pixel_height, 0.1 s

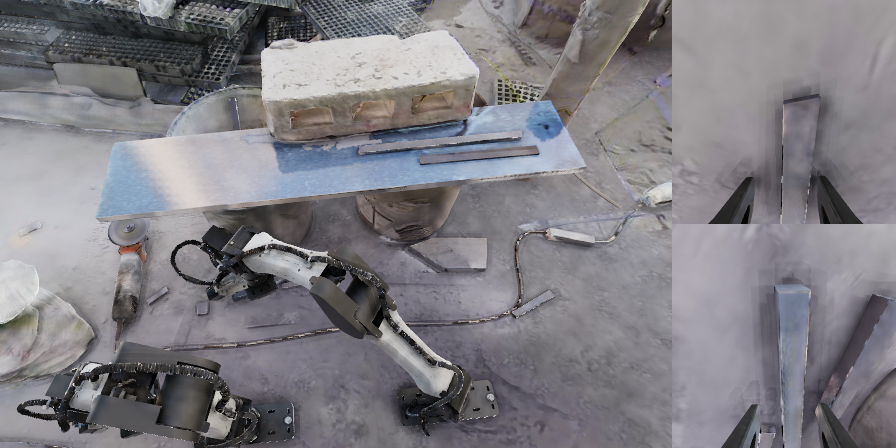R -204 891 384, -4 99 14, -40 -14 90, 39. L -400 906 105, 4 100 -2, -32 3 95, 43. Camera 920, -2 85 53, 100 2 0

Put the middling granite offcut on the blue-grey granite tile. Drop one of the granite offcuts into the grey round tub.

R261285023501500502501 L153410013501500504501
